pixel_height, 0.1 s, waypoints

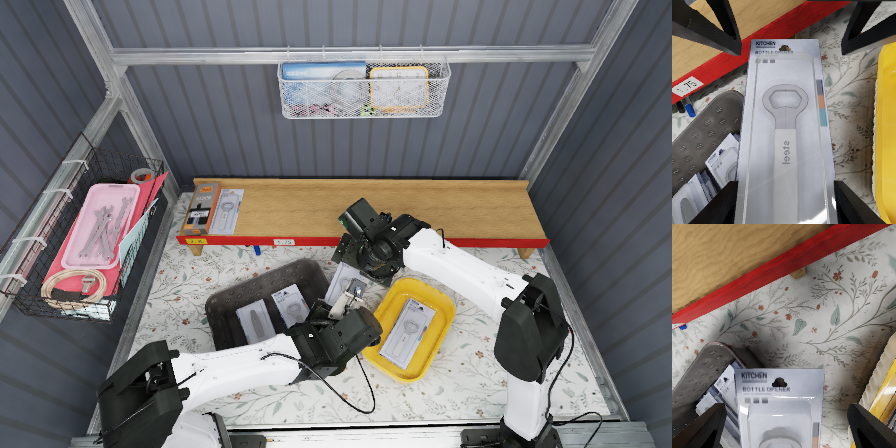R 46 745 466, -22 91 35, 88 33 -33, 86. L -6 767 362, 5 63 78, 89 33 -32, 68. Camera 902, -1 78 62, 100 1 0

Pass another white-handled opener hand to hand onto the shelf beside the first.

R369262167500501499501 L323293145501501499486
